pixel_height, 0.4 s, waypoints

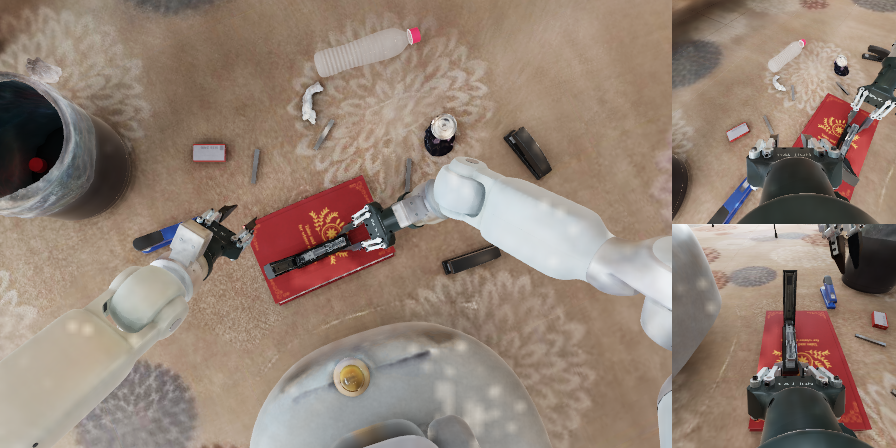R 23 1052 41, -66 70 -28, -39 0 92, 30. L -162 938 86, 29 83 47, 85 0 -52, 43. Camera 1120, 1 100 7, 100 -1 0

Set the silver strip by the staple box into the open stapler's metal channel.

R344241068500500500470 L250187086494460503487
